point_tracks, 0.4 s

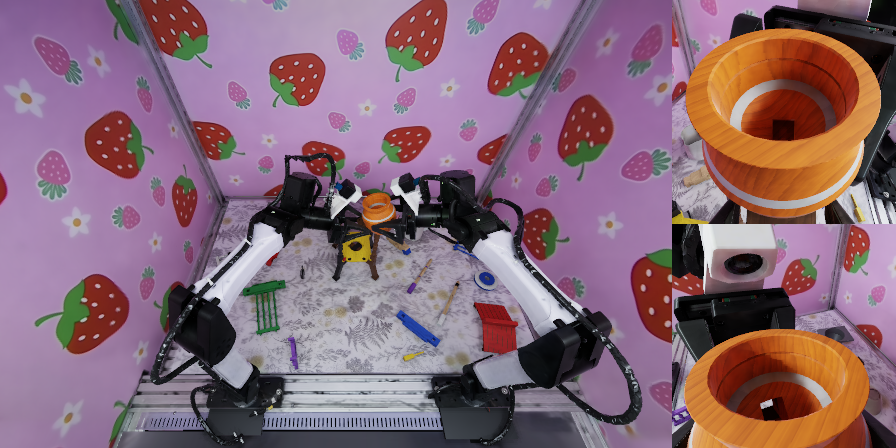R 111 -21 682, -93 -1 36, 27 -71 66, 84. L 68 2 696, 96 13 26, 11 67 -73, 51. Camera 882, -1 -64 -77
0: (430.9, 215.9, 0.638)
1: (376.7, 230.7, 0.648)
2: (383.3, 202.2, 0.716)
10: (316.8, 218.2, 0.665)
11: (365.2, 234.2, 0.670)
12: (360.2, 215.6, 0.722)

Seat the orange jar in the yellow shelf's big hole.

0: (430.9, 215.9, 0.638)
1: (378.1, 224.6, 0.661)
2: (382.1, 207.3, 0.702)
10: (317.6, 219.6, 0.670)
11: (365.7, 235.4, 0.674)
12: (360.7, 216.9, 0.727)
